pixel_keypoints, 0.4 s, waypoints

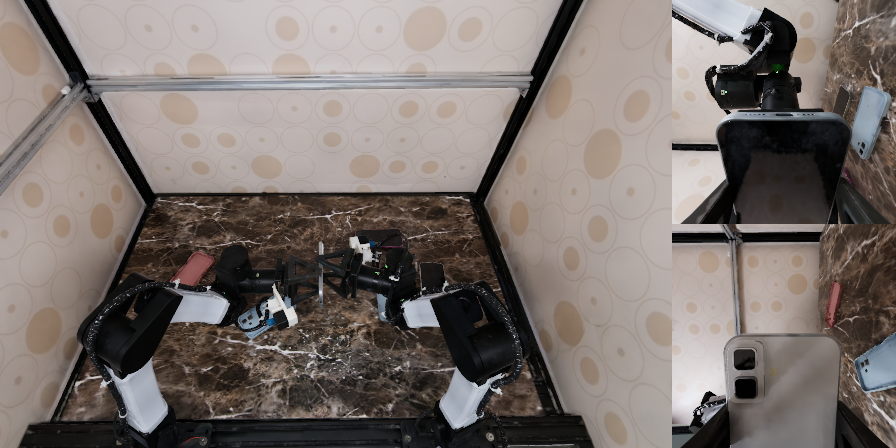R -30 105 839, -96 -20 20, 2 66 75, 71. L -46 131 816, 100 0 4, -3 66 75, 71. Camera 900, 1 -64 -77

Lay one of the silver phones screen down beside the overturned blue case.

R537583497487551506487576489 L428584499481602509479563486
